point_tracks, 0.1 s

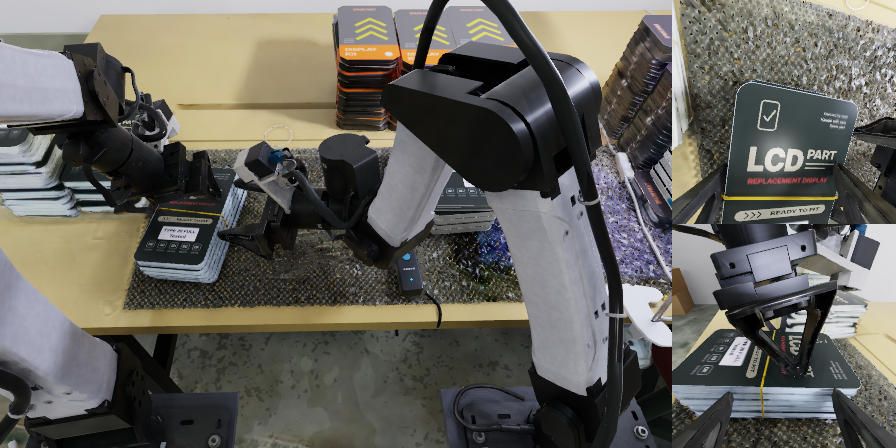R -143 -21 626, -97 -2 24, 15 -82 55, 84. L -215 -34 631, 29 34 90, 95 -20 -23, 89. Camera 547, 0 -60 -80
0: (316.6, 209.7, 0.597)
1: (224.6, 239.9, 0.598)
2: (244.9, 180.6, 0.655)
10: (125.7, 160.7, 0.523)
11: (219.8, 191.7, 0.619)
12: (152.6, 208.1, 0.643)

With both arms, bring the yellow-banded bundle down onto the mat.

0: (306.0, 209.1, 0.603)
1: (215.0, 239.9, 0.603)
2: (235.3, 180.2, 0.659)
10: (140.8, 163.2, 0.528)
11: (238.0, 191.8, 0.612)
12: (175.9, 211.7, 0.647)
